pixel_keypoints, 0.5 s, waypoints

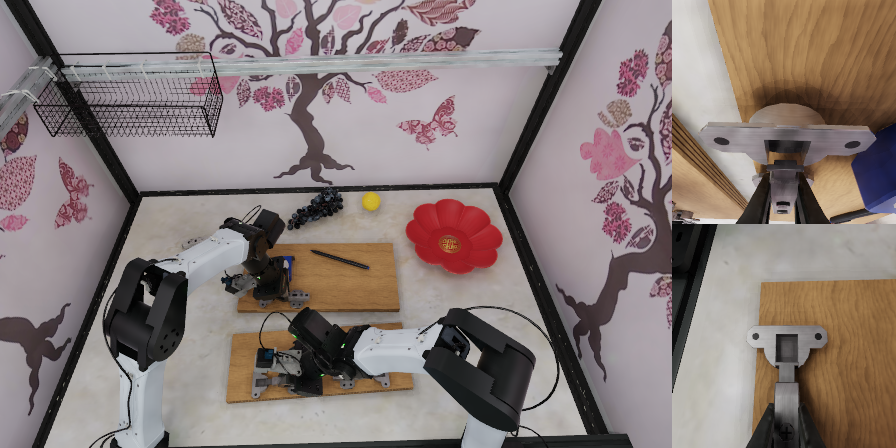R -110 330 829, -65 52 55, -6 -76 65, 16. L -127 173 957, 30 62 72, 1 -76 65, 16. Camera 891, -1 -63 -77

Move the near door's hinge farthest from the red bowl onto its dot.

R483702496445736501446722489 L426563495448596492447606503
